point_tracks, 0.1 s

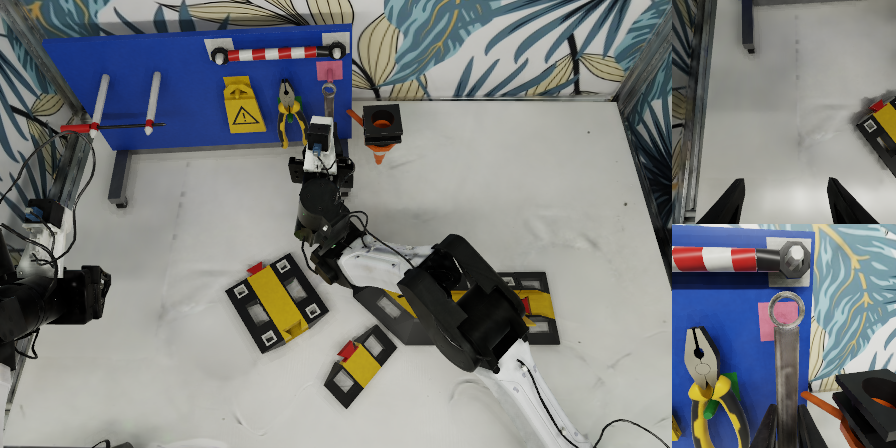R -13 -156 861, 12 -92 38, 99 10 -7, 14. L -342 77 699, 3 -11 99, 100 0 -3, 58. Camera 861, -2 -48 -88
0: (318.9, 194.9, 0.816)
1: (318.3, 129.2, 0.862)
2: (338.7, 131.0, 0.860)
10: (26.8, 305.3, 0.580)
11: (110.7, 281.6, 0.698)
12: (53.9, 281.4, 0.700)

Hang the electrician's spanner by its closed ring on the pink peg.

0: (319.8, 193.2, 0.828)
1: (323.1, 129.3, 0.875)
2: (334.8, 130.2, 0.874)
10: (26.7, 305.3, 0.580)
11: (111.0, 281.6, 0.697)
12: (53.8, 281.3, 0.700)
